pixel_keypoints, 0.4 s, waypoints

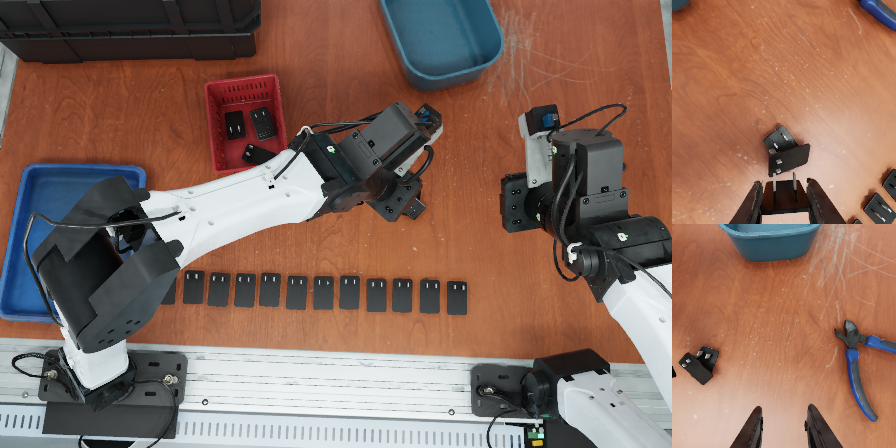R 244 -56 769, -11 -34 94, 99 -16 6, 31. L 95 -55 822, 44 0 90, 69 64 -34, 29. Camera 855, 2 -26 -96

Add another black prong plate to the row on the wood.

R722480500663442500696434500 L533425460578448465556420463
